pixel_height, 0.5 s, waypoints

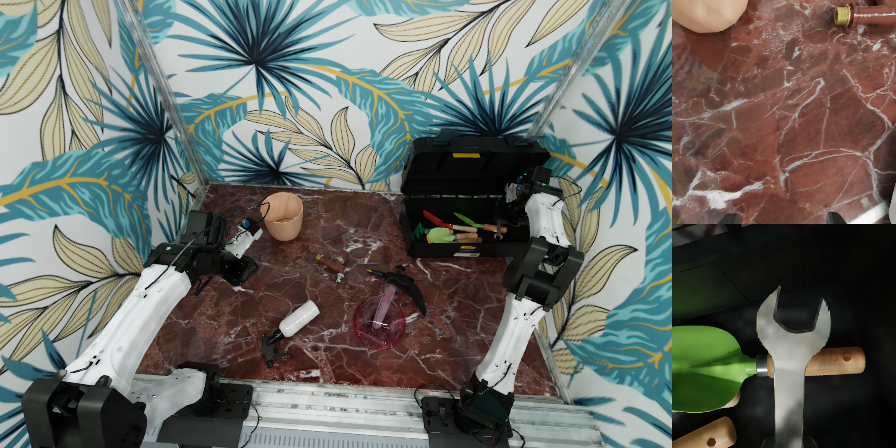R 565 710 622, 13 88 45, 97 -1 -26, 13. L -203 644 388, 31 83 46, 83 -1 -55, 42. Camera 817, 2 77 63, 100 -3 0

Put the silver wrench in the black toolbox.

R492227058493499503487 L249265172500500500499
